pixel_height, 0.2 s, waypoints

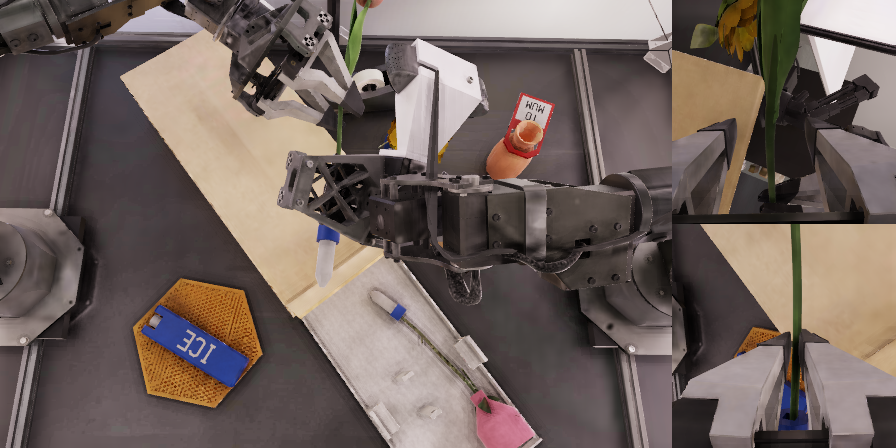R 5 464 174, -41 81 43, 88 47 -4, 4. L 12 467 266, 80 43 -42, 43 -90 -8, 37. Camera 773, 1 95 30, 100 -1 0

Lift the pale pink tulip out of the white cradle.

R337196309500500500496 L343109325502501496501
